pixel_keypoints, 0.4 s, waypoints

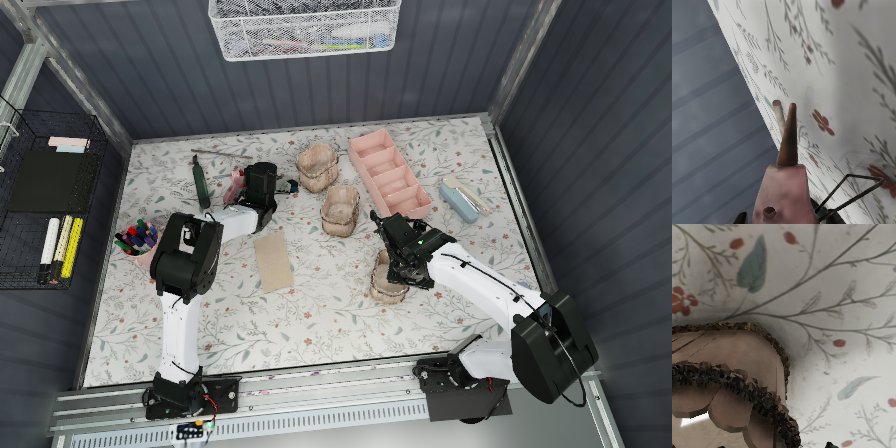R 171 124 912, 7 29 95, 97 18 -13, 45. L -239 -143 1085, -35 -54 77, -20 84 50, 35. Camera 936, -2 -47 -88

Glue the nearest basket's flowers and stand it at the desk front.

R578564500567575497576578503 L425457501417432494417421510
